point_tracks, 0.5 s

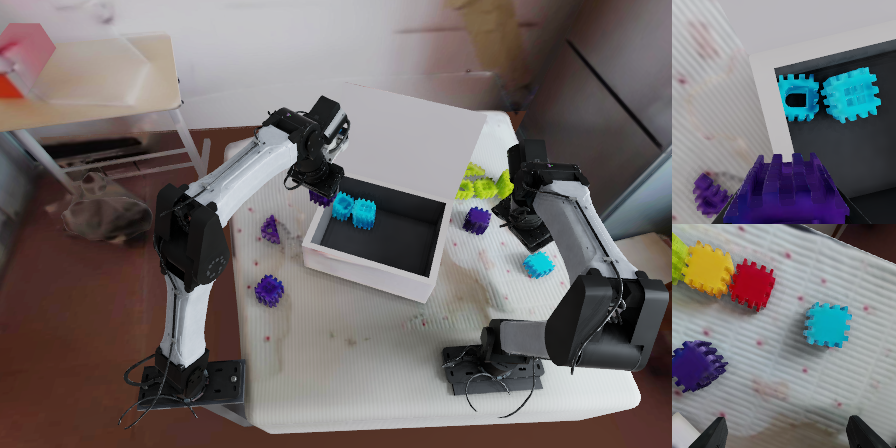R 395 16 840, 34 34 88, 48 74 -47, 75. L -28 -81 889, 16 30 94, 85 44 -28, 49. Camera 865, -1 -53 -85
0: (527.3, 210.3, 0.735)
1: (507.3, 215.0, 0.863)
2: (538.8, 248.7, 0.818)
10: (311.9, 164.2, 0.776)
11: (336.5, 194.1, 0.879)
12: (310.7, 181.4, 0.899)

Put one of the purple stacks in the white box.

0: (559.5, 229.1, 0.766)
1: (538.1, 233.4, 0.892)
2: (564.7, 269.9, 0.843)
10: (357.4, 186.6, 0.725)
11: (373.7, 208.4, 0.836)
12: (347.8, 201.0, 0.846)
